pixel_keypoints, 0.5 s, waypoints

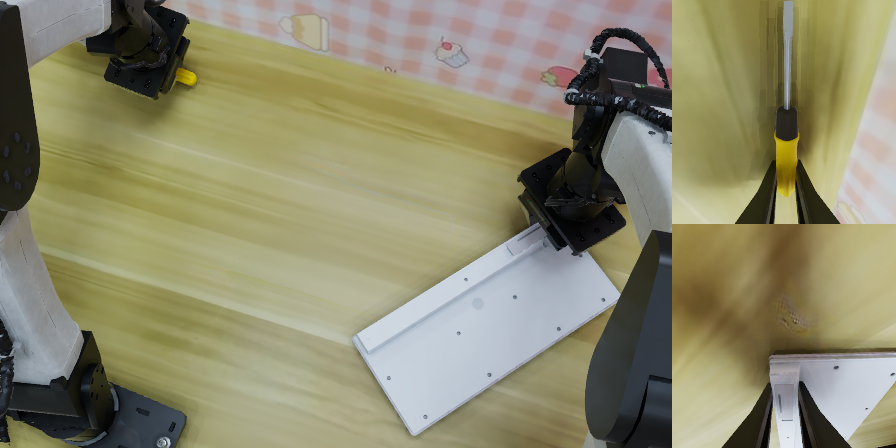R 238 6 784, -4 37 93, 51 81 -30, 24. L -208 -192 864, 9 8 99, 37 -93 4, 17. Camera 764, 0 -34 -94

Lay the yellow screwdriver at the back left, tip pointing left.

R754436503712489500721512508 L298217501344233501328296501
